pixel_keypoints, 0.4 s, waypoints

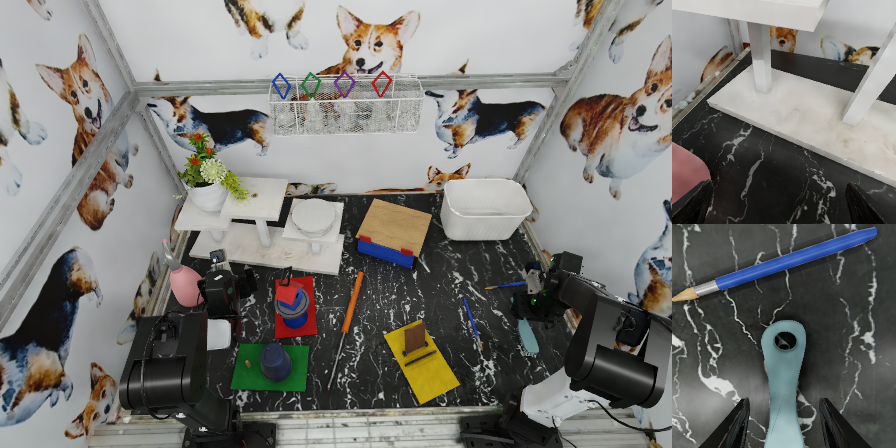R 499 235 914, 5 42 91, 99 10 -10, 51. L -292 134 939, -24 -41 88, 96 -23 15, 91. Camera 884, -1 -65 -76

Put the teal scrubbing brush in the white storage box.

R705620516671633513696637513
